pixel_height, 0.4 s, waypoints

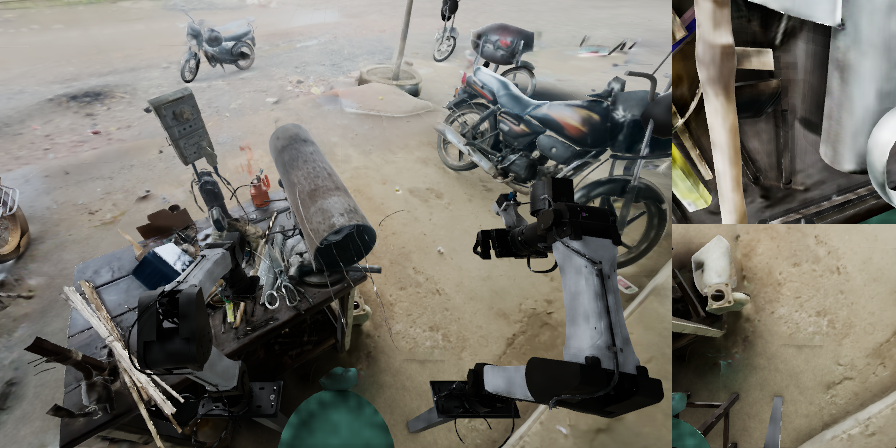R 389 548 395, -3 90 44, 100 2 3, 95. L -288 779 379, 1 100 -1, 100 -1 -2, 16. Camera 850, -1 75 66, 100 2 0

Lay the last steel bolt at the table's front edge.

R496249303 L253309011500497500501
